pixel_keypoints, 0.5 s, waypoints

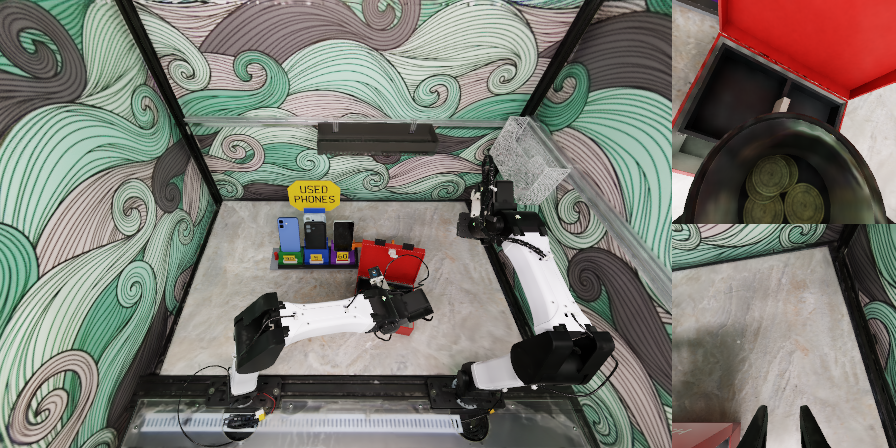R 381 10 797, 10 4 99, 98 15 -11, 23. L 149 231 787, 19 10 98, 93 -34 -14, 77. Camera 894, 1 -64 -77

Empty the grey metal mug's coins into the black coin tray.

R648504500620504501639507499 L544619513565617493548630491
